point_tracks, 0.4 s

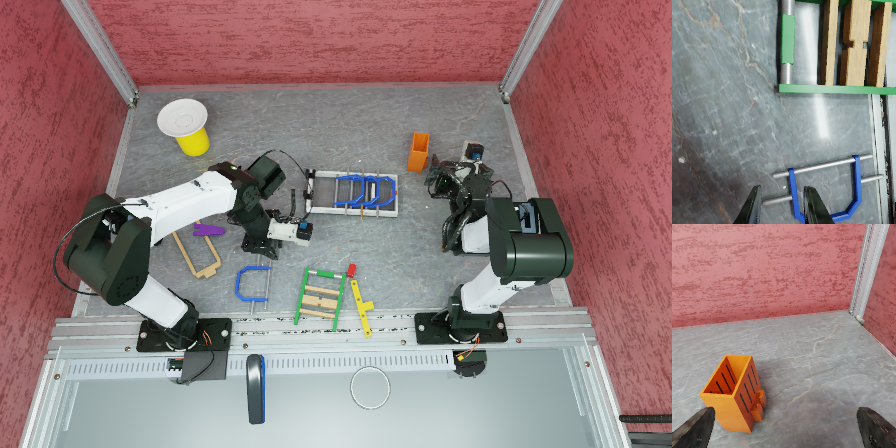R 288 -154 970, 5 -80 60, 100 9 4, 99. L -137 61 915, 27 59 76, -15 80 -58, 27. Camera 917, 0 -46 -89
0: (461.8, 197.8, 0.898)
1: (430.6, 158.0, 0.968)
2: (478.8, 162.7, 0.973)
10: (253.9, 219.0, 0.824)
11: (273.8, 259.5, 0.901)
12: (278.7, 242.0, 0.928)

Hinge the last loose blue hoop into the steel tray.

0: (461.8, 197.8, 0.898)
1: (430.7, 158.1, 0.968)
2: (478.8, 162.8, 0.973)
10: (229.9, 239.9, 0.802)
11: (245.2, 279.7, 0.883)
12: (258.0, 262.6, 0.905)
